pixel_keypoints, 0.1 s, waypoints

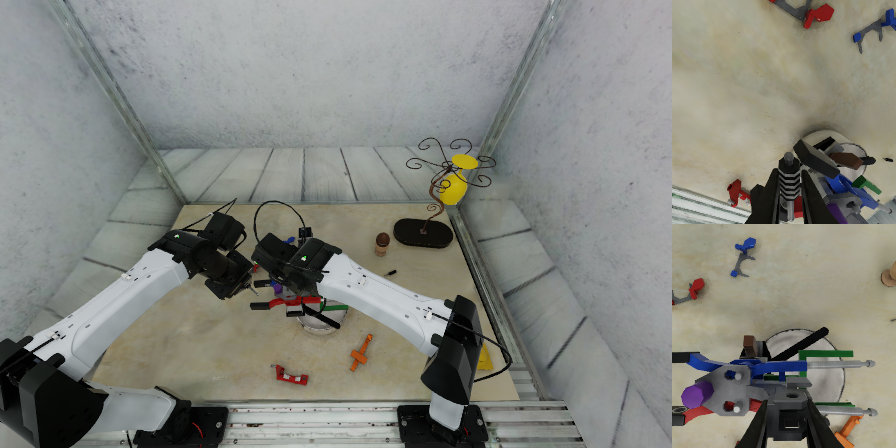R -66 135 654, -3 20 98, 100 -6 4, 27. L -238 155 688, 14 45 88, 61 -74 28, 12. Camera 792, 0 -66 -75

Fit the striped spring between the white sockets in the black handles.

R469582500469582501478581499 L387572512413588507407598511
